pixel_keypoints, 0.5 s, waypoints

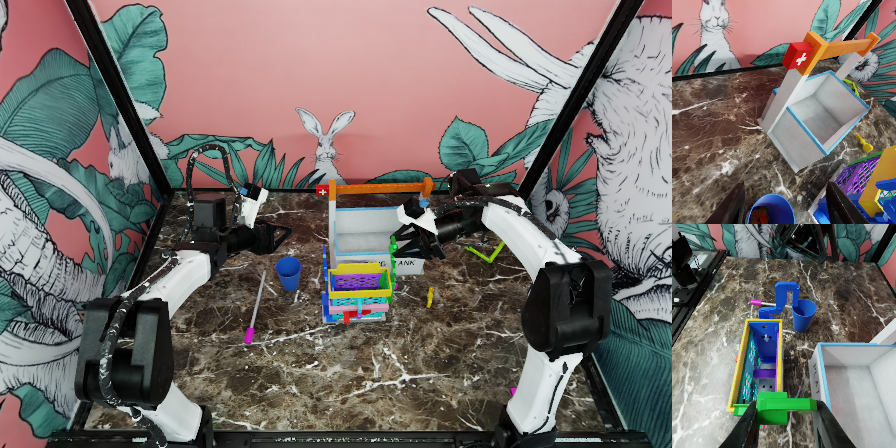R 135 48 827, -87 35 35, -5 -76 64, 37. L -135 12 884, 67 -17 72, 74 20 -64, 55. Camera 887, 1 -64 -76

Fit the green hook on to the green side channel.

R613508512562548517558524505 L398523500454513497432502502
